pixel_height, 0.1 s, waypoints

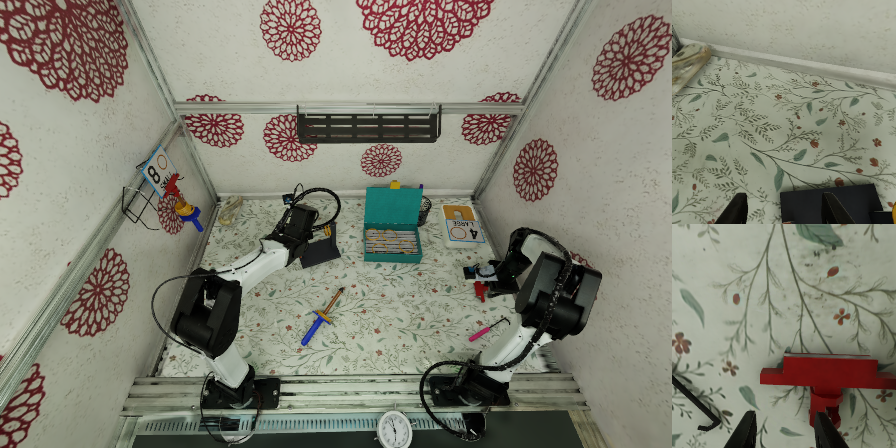R 496 824 410, -7 100 -3, 12 4 99, 35. L -139 699 578, -21 55 81, 97 -1 25, 43. Camera 885, 0 77 64, 100 0 0

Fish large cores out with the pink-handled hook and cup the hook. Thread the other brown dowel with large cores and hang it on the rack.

R484303065501479476499 L295229180496501499501
